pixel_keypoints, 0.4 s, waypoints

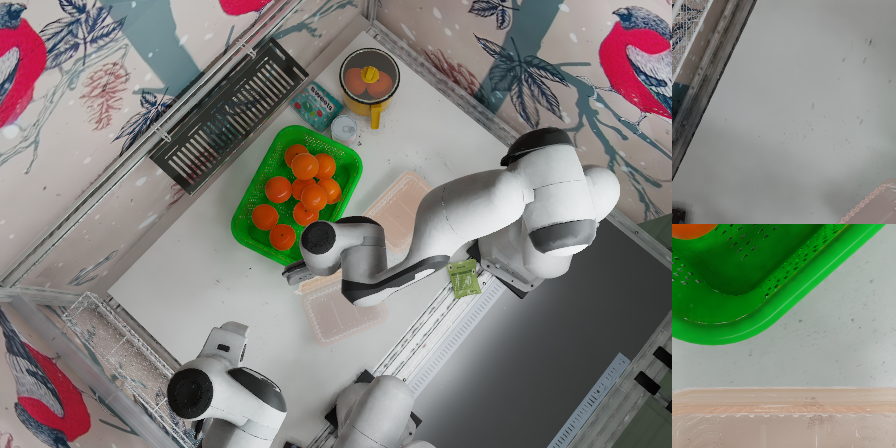R -23 110 1322, 4 29 95, 93 -37 7, 78. L -210 291 1034, -1 18 98, 29 -94 17, 64. Camera 1523, 1 -19 -98

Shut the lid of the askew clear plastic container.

R501590510485613509520591510 L380733500400693500386753501
